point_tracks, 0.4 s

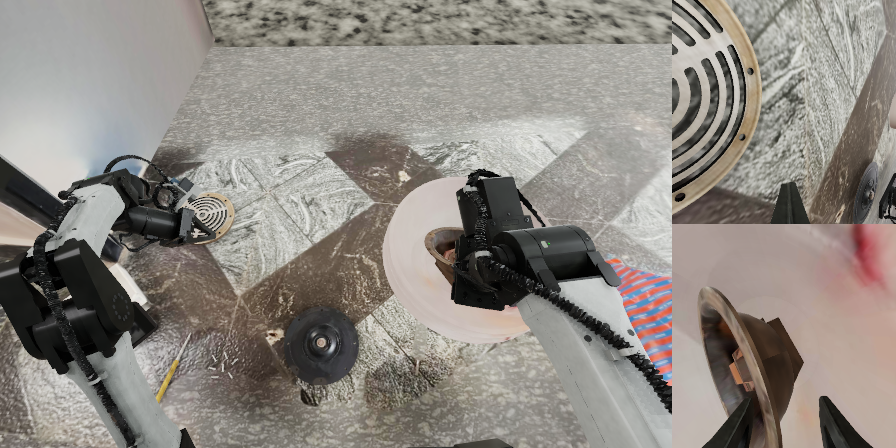R 225 85 532, 20 21 96, -15 97 -18, 45. L -290 26 726, 67 22 71, 75 -22 -63, 0. Camera 698, 0 -51 -86
0: (487.5, 269.6, 0.417)
1: (470.5, 255.5, 0.538)
2: (467.6, 294.1, 0.526)
10: (154.3, 223.5, 0.641)
11: (212.4, 234.3, 0.720)
12: (208.2, 236.0, 0.733)

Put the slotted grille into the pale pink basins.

0: (489.3, 268.8, 0.412)
1: (470.9, 253.7, 0.533)
2: (467.7, 292.8, 0.522)
10: (154.7, 224.5, 0.638)
11: (213.2, 236.0, 0.716)
12: (208.9, 237.9, 0.729)
